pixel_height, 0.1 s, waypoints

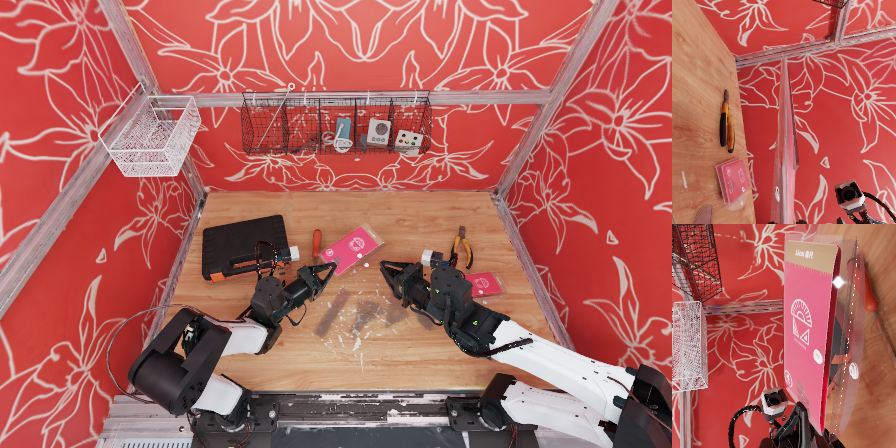R 115 650 402, -62 25 74, 17 97 -19, 19. L -17 697 431, 77 -1 64, 12 -98 -16, 9. Camera 875, -1 77 64, 100 1 0

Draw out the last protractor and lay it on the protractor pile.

R384264235506499506499 L331268178500499500497
